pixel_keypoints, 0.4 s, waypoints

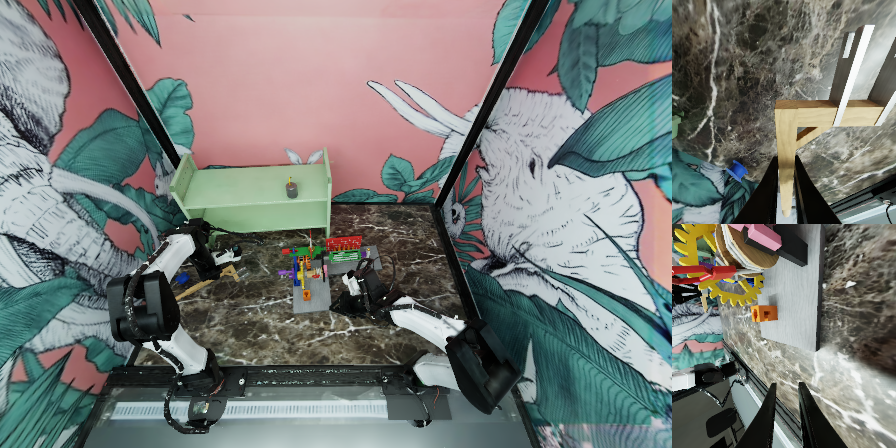R -3 280 826, -72 33 61, 69 43 58, 20. L -427 183 879, -5 61 79, 58 67 -47, 14. Camera 891, 2 -63 -77

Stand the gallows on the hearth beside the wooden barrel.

R528618500496623504502627497 L361563398388577431384571423
